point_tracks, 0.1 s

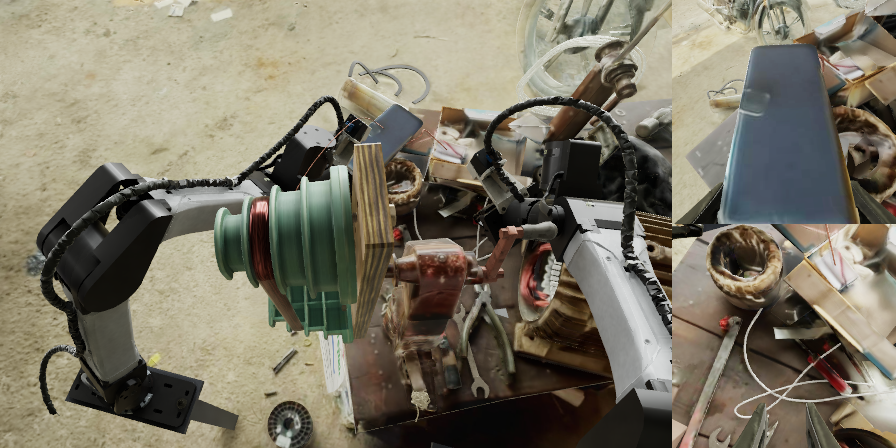R 248 -16 725, -22 -8 97, 84 -52 14, 29. L 37 -113 827, 59 -32 74, 72 63 -30, 87. Camera 790, 0 -46 -89
0: (534.6, 219.4, 0.609)
1: (475.1, 222.0, 0.722)
2: (498.4, 206.7, 0.729)
10: (316.4, 180.0, 0.738)
11: (377.3, 181.1, 0.811)
12: (335.3, 147.7, 0.843)

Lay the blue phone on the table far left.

0: (526.7, 244.1, 0.614)
1: (468.1, 242.7, 0.727)
2: (492.8, 232.5, 0.736)
10: (308.3, 176.2, 0.726)
11: (360.1, 160.4, 0.804)
12: (330.4, 144.0, 0.822)
